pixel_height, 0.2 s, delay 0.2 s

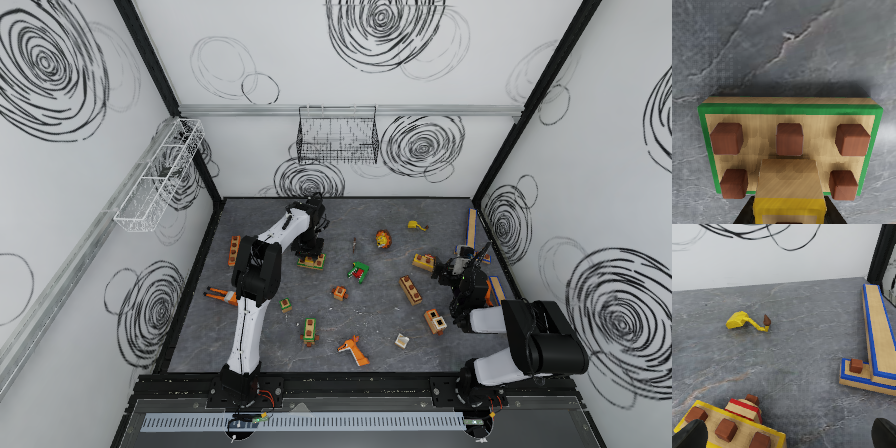R 389 789 495, 8 28 96, 100 3 -9, 92. L -88 841 534, 0 100 0, 98 0 -19, 32. Camera 886, 0 77 64, 100 -1 0

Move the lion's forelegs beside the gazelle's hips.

R442257106498479501500 L311256073497502496486
